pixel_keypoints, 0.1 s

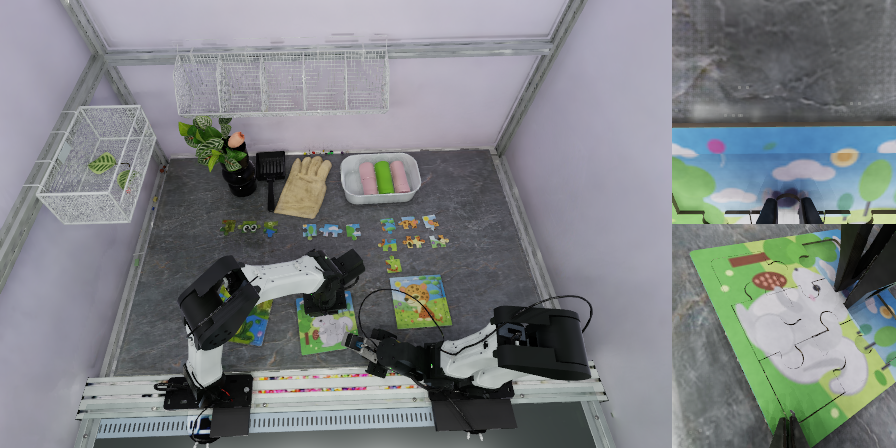R 51 301 935, -68 -2 73, 33 -90 28, 0. L -28 227 985, 0 53 85, 99 -11 7, 12. Camera 970, 0 -53 -85

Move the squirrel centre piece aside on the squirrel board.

R558700500519686501522674501 L487599488492624489485627489
